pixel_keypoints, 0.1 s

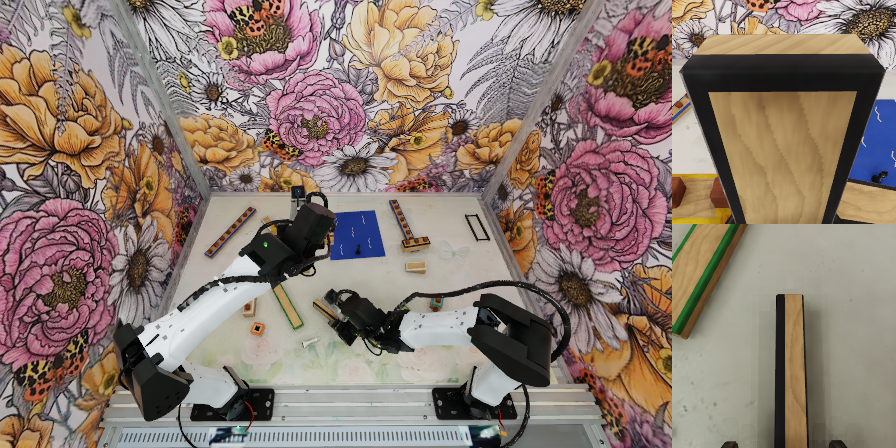R 1 275 852, -56 12 82, 61 -61 50, 43. L -85 -1 724, -9 -34 93, 100 -6 7, 31. Camera 866, 1 -64 -77

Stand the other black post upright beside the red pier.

R526651500499644513503637487 L465529500470500499462500502
